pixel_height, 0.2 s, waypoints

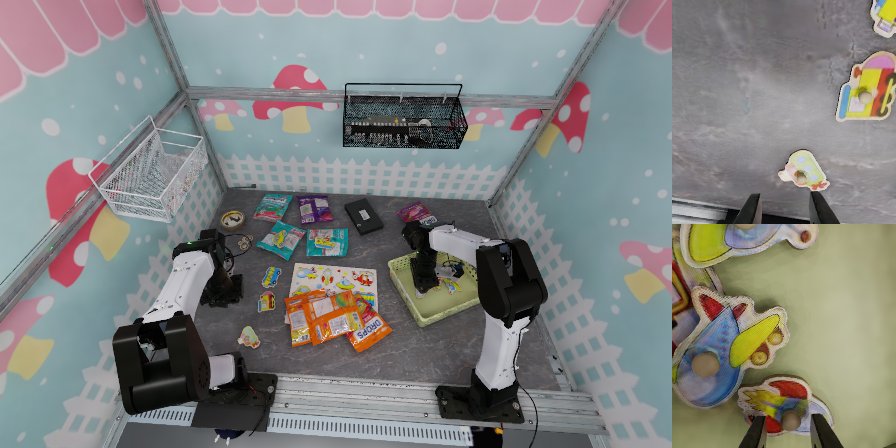R 286 808 414, 14 98 -12, 0 -12 -99, 28. L -281 732 322, 1 100 -1, 98 0 20, 29. Camera 833, 1 77 64, 100 -1 0

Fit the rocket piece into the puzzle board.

R422287024498500500499 L232303101499500499499
